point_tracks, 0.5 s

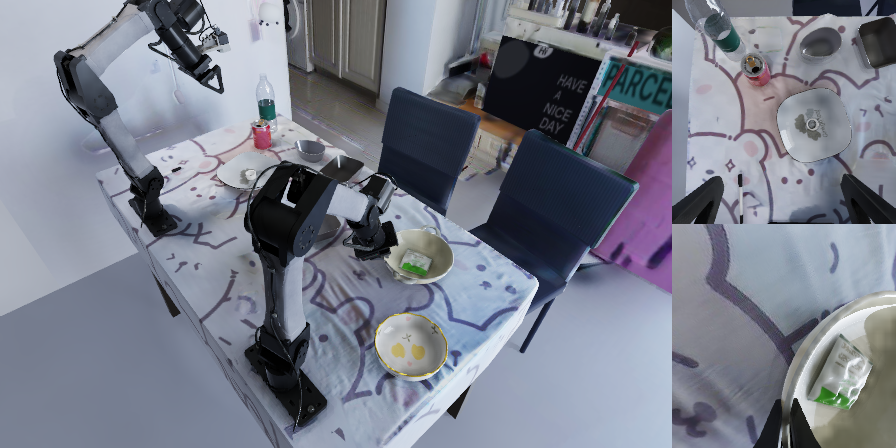R 120 76 1027, 37 47 80, 91 -34 -22, 6. L -350 -395 1165, 35 46 82, 65 51 -56, 92. Camera 791, 0 -74 -67
0: (369.5, 232.5, 0.931)
1: (379.4, 256.2, 1.030)
2: (389.2, 252.9, 1.024)
10: (184.0, 49.3, 1.066)
11: (221.5, 90.1, 1.133)
12: (202.1, 77.4, 1.196)

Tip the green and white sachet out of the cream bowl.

0: (370.5, 218.7, 0.903)
1: (381.4, 244.2, 1.002)
2: (389.2, 241.5, 0.997)
